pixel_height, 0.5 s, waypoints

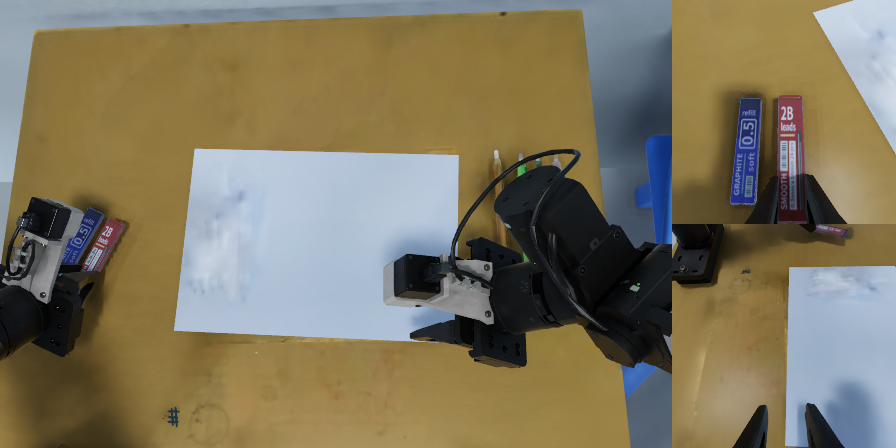R 24 769 182, -75 66 1, 3 2 100, 29. L -329 839 248, 29 75 59, 91 -2 -42, 19. Camera 871, -7 94 34, 100 7 0

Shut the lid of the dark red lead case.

R423317102500500500501 L083277017500499500493
